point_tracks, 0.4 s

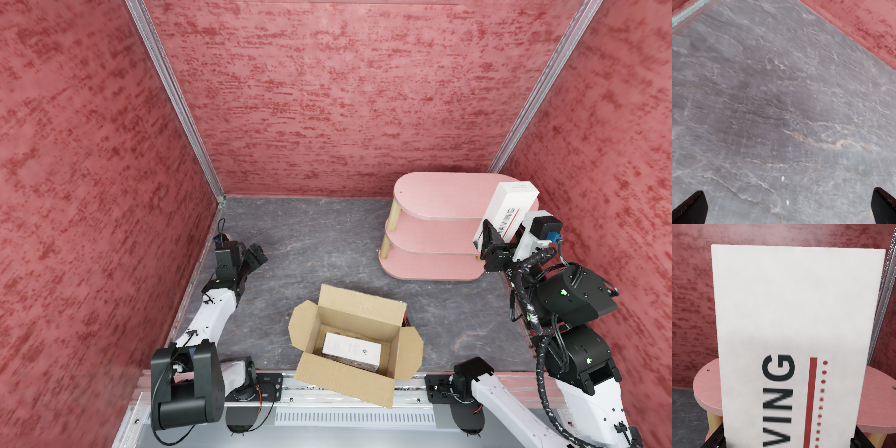R 338 1 557, -3 -82 57, 100 -7 -4, 56. L -291 110 899, -7 -22 97, 84 -55 -6, 96. Camera 899, 1 -63 -78
0: (527.3, 279.7, 0.488)
1: (482.8, 225.9, 0.558)
2: (520.9, 223.4, 0.556)
10: (237.5, 271.6, 0.782)
11: (262.0, 247.8, 0.895)
12: (233.3, 266.8, 0.902)

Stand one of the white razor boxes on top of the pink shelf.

0: (512.0, 229.4, 0.551)
1: (484.1, 177.5, 0.596)
2: (517.3, 178.5, 0.595)
10: (237.5, 271.6, 0.782)
11: (262.0, 247.7, 0.895)
12: (233.3, 266.7, 0.902)
